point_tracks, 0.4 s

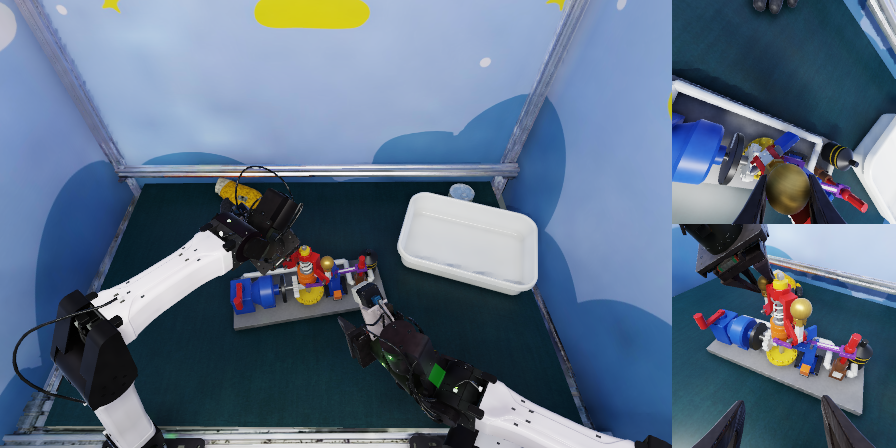R 37 174 742, -51 -36 78, 83 -42 36, 54. L -117 57 856, 13 12 98, 74 -67 -2, 30. Camera 883, 0 -64 -77
0: (394.6, 352.2, 0.648)
1: (339.6, 323.7, 0.729)
2: (370.6, 304.5, 0.755)
10: (266.9, 246.2, 0.738)
11: (291.8, 241.9, 0.856)
12: (275.3, 256.7, 0.857)

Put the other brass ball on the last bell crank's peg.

0: (394.6, 352.3, 0.649)
1: (339.4, 323.9, 0.729)
2: (370.8, 304.4, 0.755)
10: (255.1, 244.8, 0.743)
11: (286.6, 249.9, 0.852)
12: (279.0, 253.4, 0.857)
